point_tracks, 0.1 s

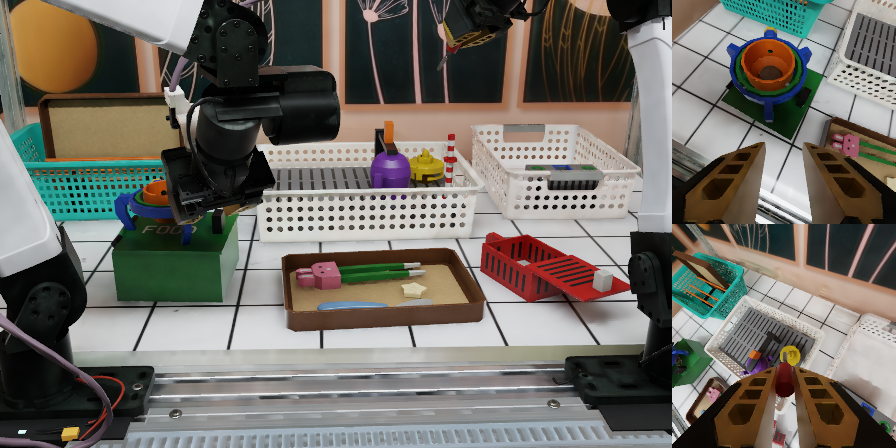R 178 -270 1032, -49 49 72, 80 -7 60, 14. L -141 -16 786, -26 47 84, 89 -22 40, 33. Camera 403, 0 -93 -37
0: (513.1, -21.4, 0.945)
1: (449.5, 38.3, 1.021)
2: (465.9, 40.5, 1.042)
10: (223.5, 149.2, 0.685)
11: (232.3, 205.0, 0.797)
12: (186.6, 215.2, 0.775)

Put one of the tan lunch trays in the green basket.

0: (513.1, -21.5, 0.945)
1: (453.0, 38.6, 1.026)
2: (462.5, 39.8, 1.038)
10: (211.9, 148.2, 0.679)
11: (214.9, 200.9, 0.792)
12: (167.4, 208.7, 0.768)
